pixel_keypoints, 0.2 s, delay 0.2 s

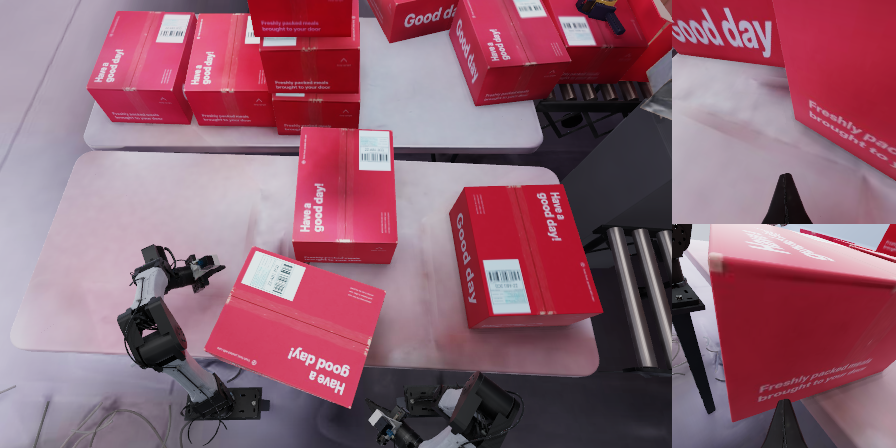R 88 469 1042, -70 -51 50, 65 -75 14, 0. L -349 134 1205, 75 -14 64, 36 91 -22, 0. Camera 1248, 1 -42 -91

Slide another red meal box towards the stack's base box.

R571816500532767496537758495 L352591510394576484392568486
